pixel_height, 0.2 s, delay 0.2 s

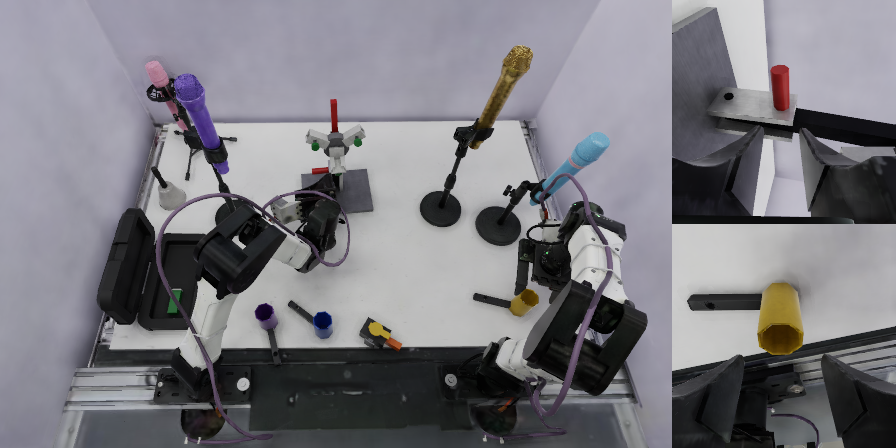R 423 849 329, 2 100 9, 97 0 -26, 70. L -37 850 629, -18 17 97, -2 -99 17, 35. Camera 948, -1 86 51, 100 1 0

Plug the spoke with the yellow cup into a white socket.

R532294084501500501499 L326183099500500500501
